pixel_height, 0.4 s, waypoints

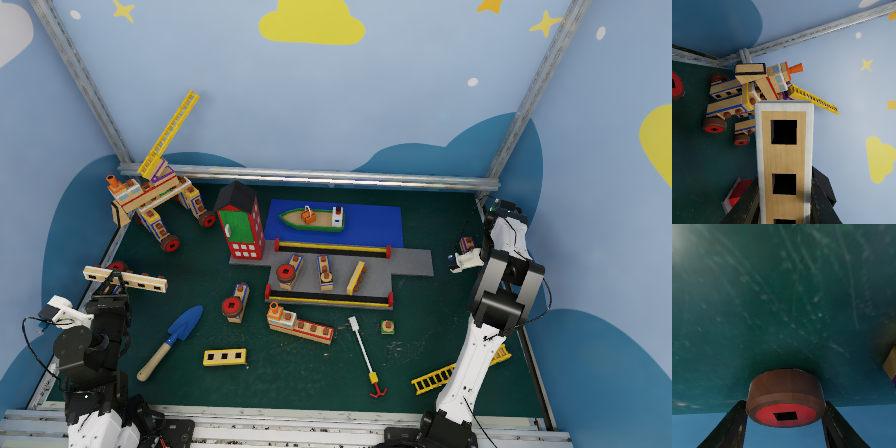R 463 876 530, 25 97 -1, 6 0 100, 51. L -442 685 386, -19 -4 98, 26 -97 1, 31. Camera 901, 3 78 62, 100 -3 0

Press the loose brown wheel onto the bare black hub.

R481270065515537506459 L116279216500499500469
